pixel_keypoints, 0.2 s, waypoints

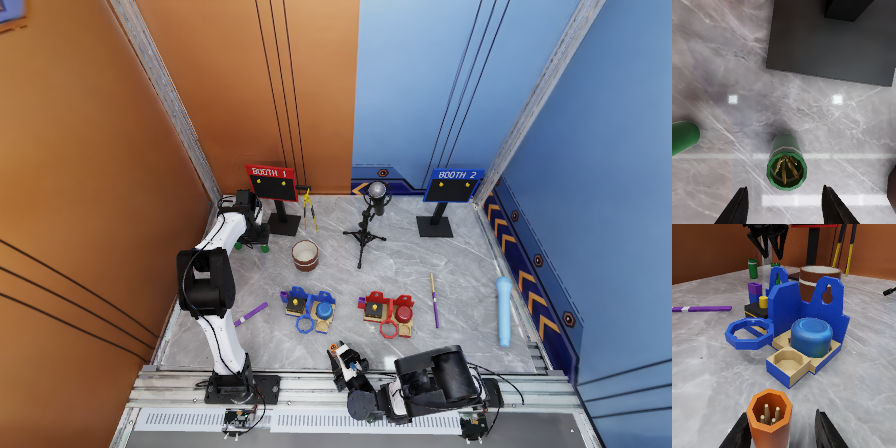R 1 365 800, -53 -54 65, 84 -43 32, 41. L -273 56 991, 1 32 95, 100 0 -1, 47. Camera 892, -1 -63 -78

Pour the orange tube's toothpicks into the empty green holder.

R524745499491697499506681497 L414508500433523500417523500
